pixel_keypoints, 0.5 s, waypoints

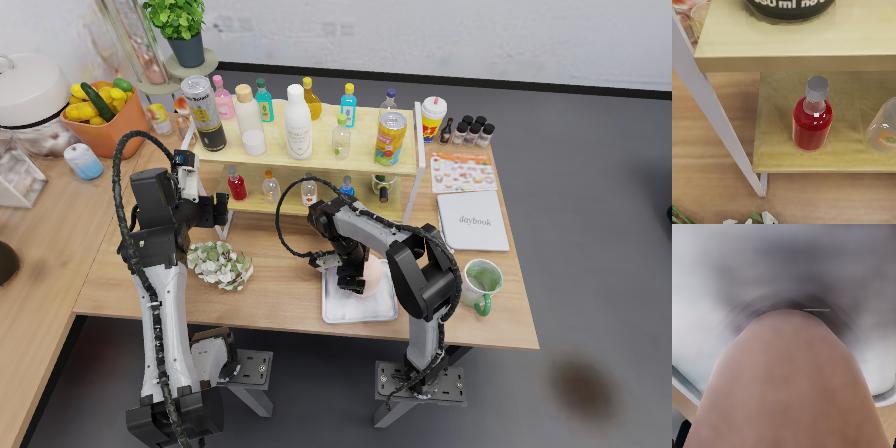R 65 128 940, 31 59 75, 16 -81 57, 93. L -280 -58 779, 3 -39 92, 100 7 0, 93. Camera 932, 3 -56 -83

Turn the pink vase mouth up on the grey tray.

R513539506525606505530547504 L344491500
